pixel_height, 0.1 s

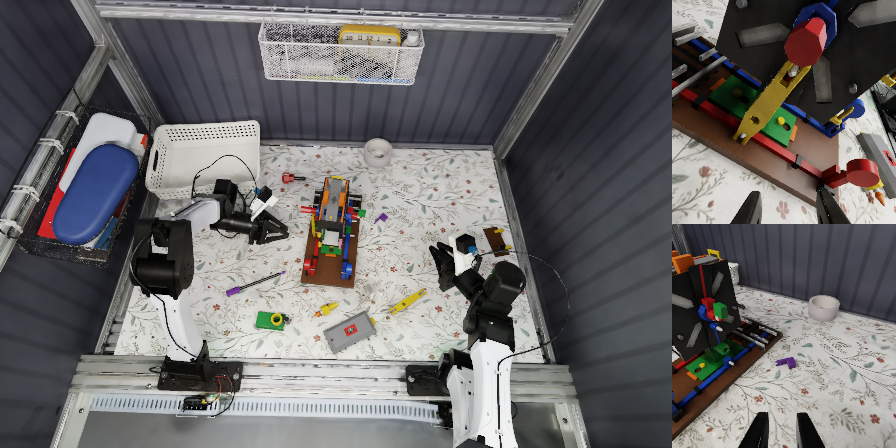R 255 780 366, -46 25 85, 88 1 47, 19. L -130 887 465, 94 33 -4, 15 -51 -85, 34. Camera 981, 1 88 48, 100 -2 0

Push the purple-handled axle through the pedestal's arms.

R438249200500500500499 L278235093474487509501
